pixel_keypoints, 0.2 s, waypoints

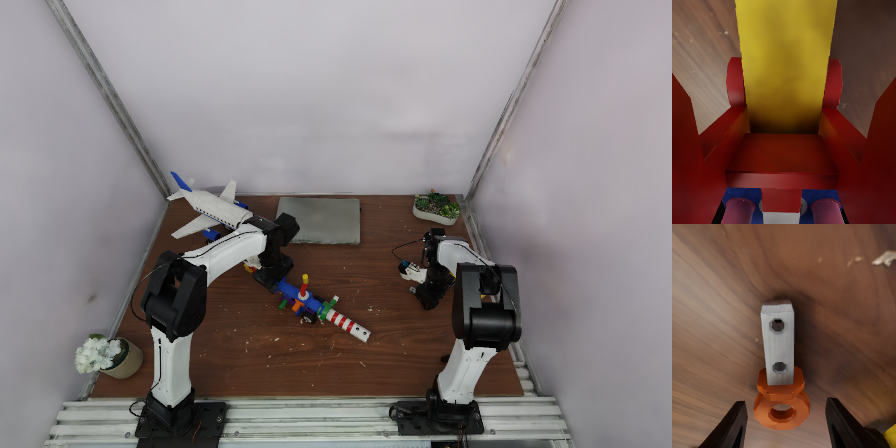R 283 223 941, 10 68 73, 68 -58 45, 57. L -172 173 934, -2 63 78, 53 -65 54, 52. Camera 896, 1 -63 -78

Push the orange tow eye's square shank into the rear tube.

R598581509586630503601600508 L436555500448577496436599504
